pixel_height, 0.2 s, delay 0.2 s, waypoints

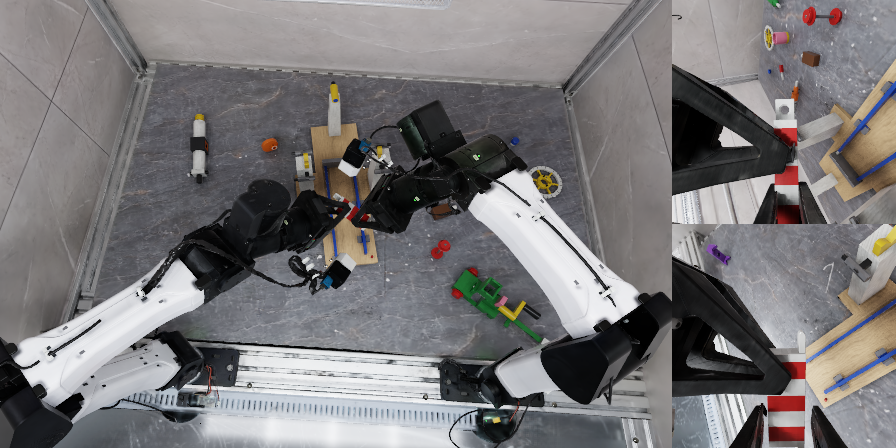R 56 609 240, -63 77 -4, 42 38 83, 33. L 18 607 245, 76 47 45, -43 88 -20, 13. Camera 829, 1 94 34, 100 -1 0

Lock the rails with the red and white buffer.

R388210240500499499499 L341211223500500500487
